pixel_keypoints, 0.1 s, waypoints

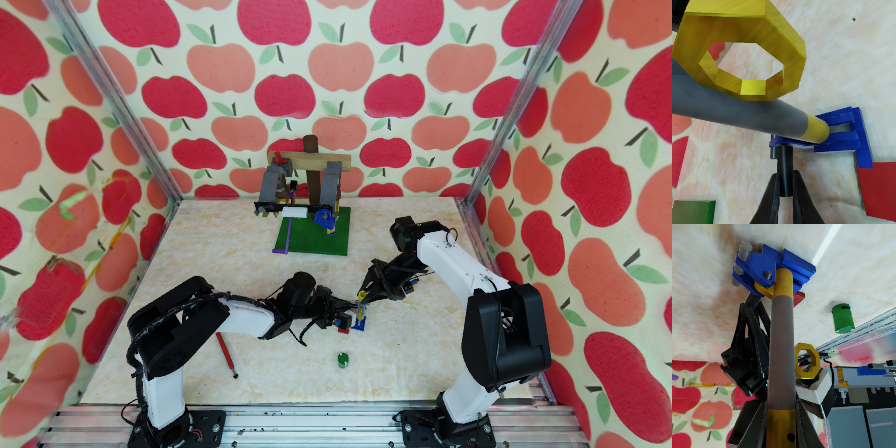R 71 182 703, -66 63 41, 30 72 -63, 20. L 28 231 796, 83 11 54, -16 99 5, 11. Camera 798, 0 -65 -76

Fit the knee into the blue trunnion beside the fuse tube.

R564568500526603491529613509 L474626498510635499513609499
